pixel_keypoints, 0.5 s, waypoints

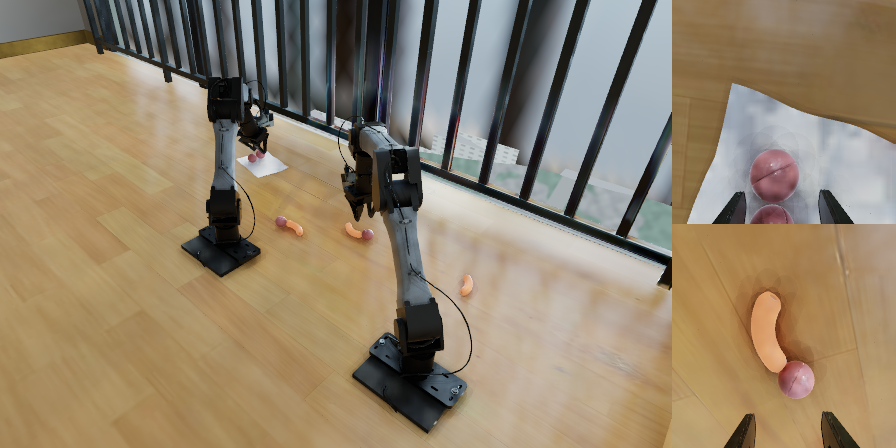R 78 -24 1255, -1 83 56, 88 -26 40, 42. L -282 -274 1651, 21 61 76, 84 29 -47, 46. Camera 788, 1 -81 -58

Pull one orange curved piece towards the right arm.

R521424506508486505529475510 L414334477433376481419369480
